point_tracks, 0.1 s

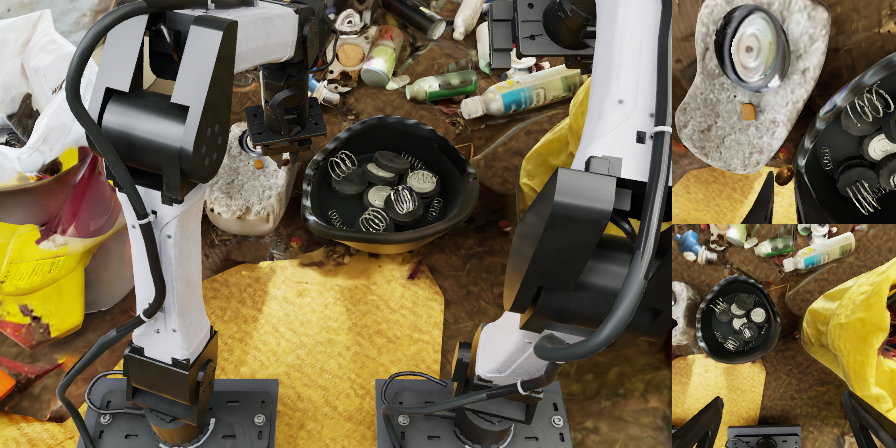R 215 -167 632, 0 18 98, 100 -1 0, 92. L -74 -94 877, -7 49 87, 96 -19 19, 14. Camera 754, 1 -62 -79
0: (586.9, 3.4, 0.514)
1: (487.1, 65.6, 0.632)
2: (593.7, 64.5, 0.632)
10: (285.1, 104.3, 0.773)
11: (296.9, 157.3, 0.880)
12: (273.9, 161.3, 0.873)

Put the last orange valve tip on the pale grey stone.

0: (586.9, 3.3, 0.514)
1: (487.1, 65.4, 0.632)
2: (593.7, 64.2, 0.632)
10: (264.0, 102.5, 0.765)
11: (277.5, 154.4, 0.873)
12: (258.9, 157.4, 0.869)
